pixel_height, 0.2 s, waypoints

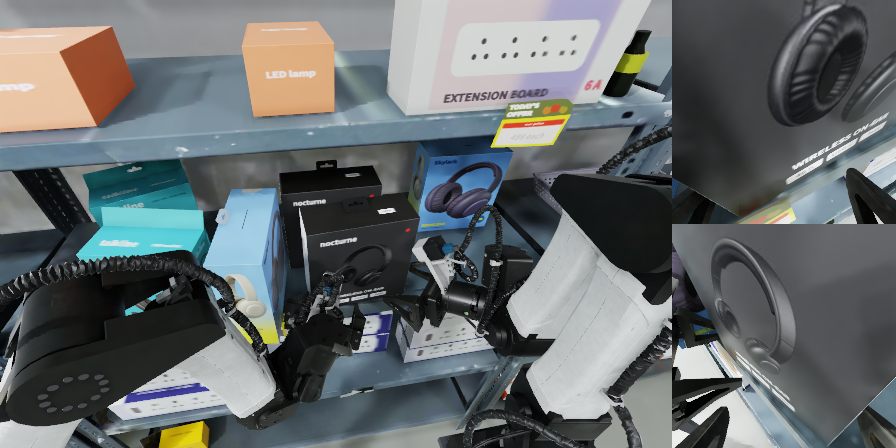R 124 478 387, -79 29 54, 57 3 82, 94. L -11 519 371, 19 27 94, 97 10 -23, 94. Camera 547, 0 65 76, 100 0 0

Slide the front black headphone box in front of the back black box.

R408277075503506498499 L326291060506496492499
